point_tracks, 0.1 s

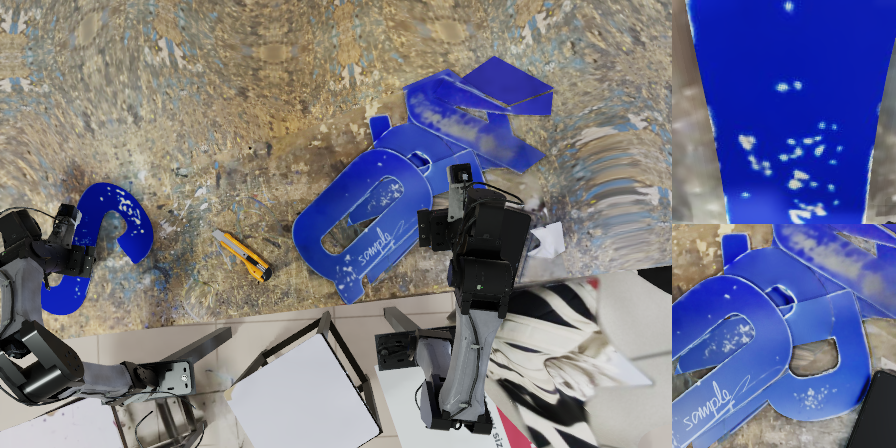R 205 -24 1102, -3 -42 91, 99 -11 -1, 92. L -585 73 1400, 2 2 100, 99 16 -2, 83. Camera 1422, -1 -6 -100
0: (467.3, 240.4, 0.993)
1: (420.5, 213.5, 1.102)
2: (483.7, 206.8, 1.101)
10: (49.8, 258.7, 1.280)
11: (97.9, 260.4, 1.399)
12: (53.1, 253.0, 1.402)

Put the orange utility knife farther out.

10: (49.5, 258.1, 1.279)
11: (97.9, 259.8, 1.397)
12: (52.4, 252.2, 1.400)
